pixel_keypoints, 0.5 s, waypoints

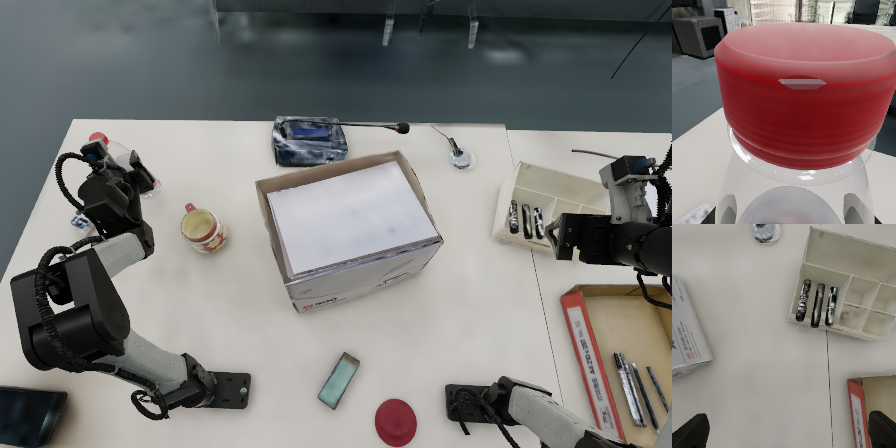R 390 14 543, 3 -12 99, 100 4 -3, 94. L -489 -145 776, -38 -78 50, 92 -36 14, 62. Camera 835, 0 -38 -92

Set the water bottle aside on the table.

R809534500 L268501471274432473241456468
